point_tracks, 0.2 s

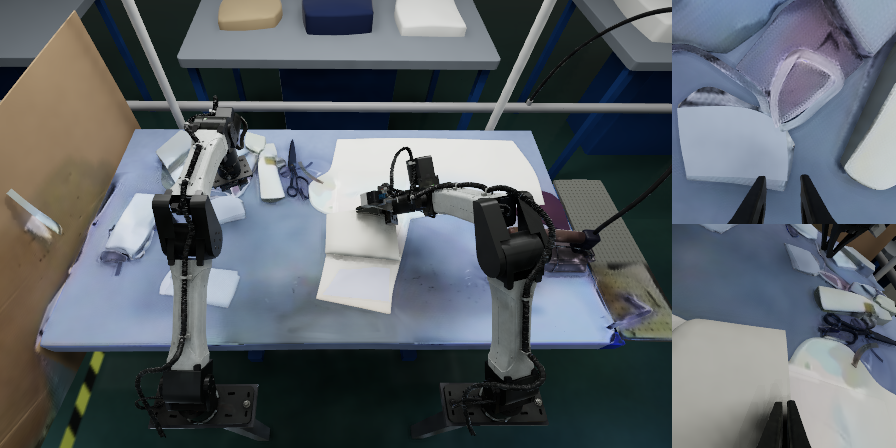R 66 -37 939, -90 15 42, -9 -98 16, 4. L -280 -99 980, -11 42 90, 89 -35 27, 24. Camera 825, 1 -56 -83
0: (405.2, 201.8, 0.889)
1: (361.3, 214.3, 0.937)
2: (360.4, 205.5, 0.941)
10: (227.3, 163.2, 0.872)
11: (242.2, 185.6, 0.986)
12: (226.8, 190.8, 0.974)

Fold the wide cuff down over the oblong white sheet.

0: (407.0, 200.3, 0.853)
1: (361.7, 208.4, 0.910)
2: (360.9, 200.6, 0.908)
10: (227.3, 163.2, 0.872)
11: (242.2, 185.6, 0.986)
12: (226.7, 190.8, 0.974)
